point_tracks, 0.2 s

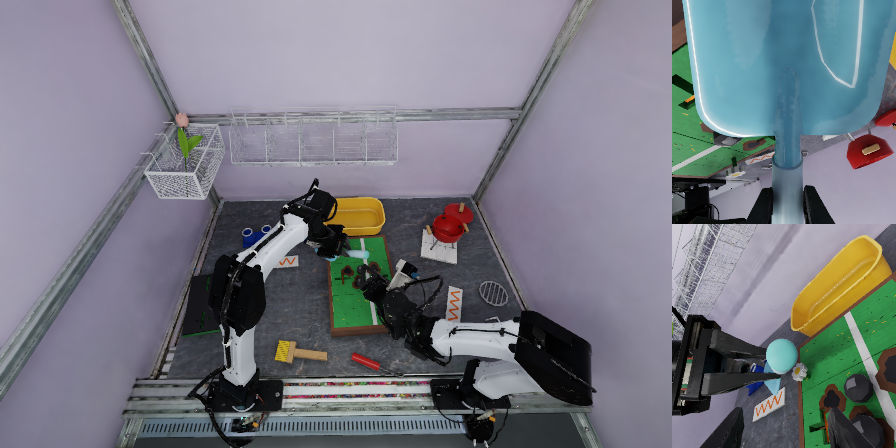R 98 136 797, -31 -63 71, 60 45 66, 49. L 33 87 864, 58 46 67, 31 -89 33, 20. Camera 877, -1 -64 -77
0: (388.5, 305.9, 0.712)
1: (363.4, 267.0, 0.774)
2: (375.8, 275.0, 0.820)
10: (322.9, 235.3, 0.784)
11: (348.3, 245.8, 0.871)
12: (344.6, 257.5, 0.858)

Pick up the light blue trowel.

0: (387.9, 304.9, 0.709)
1: (363.2, 265.3, 0.769)
2: (375.4, 273.5, 0.816)
10: (322.7, 235.0, 0.782)
11: (347.3, 248.2, 0.866)
12: (345.4, 254.1, 0.860)
